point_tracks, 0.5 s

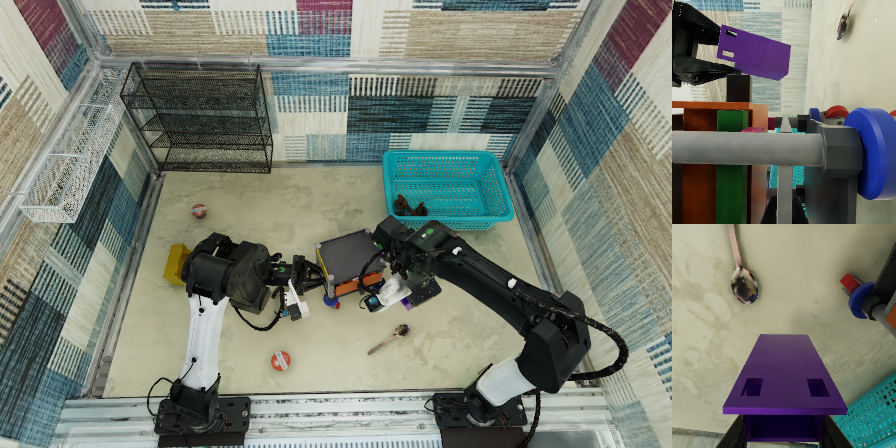R 174 148 907, 12 43 89, -46 -77 44, 42. L -19 134 1009, 100 5 -2, -2 58 81, 6. Camera 982, 1 -57 -82
0: (416.2, 272.4, 0.800)
1: (420.9, 301.5, 0.894)
2: (405.9, 278.5, 0.921)
10: (280.7, 274.8, 1.011)
11: (328.4, 279.8, 1.019)
12: (328.4, 275.0, 0.998)

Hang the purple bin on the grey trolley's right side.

0: (422.4, 235.7, 0.813)
1: (430.7, 262.0, 0.911)
2: (419.0, 243.5, 0.933)
10: (280.7, 274.8, 1.011)
11: (328.4, 279.3, 1.017)
12: (328.4, 275.5, 1.001)
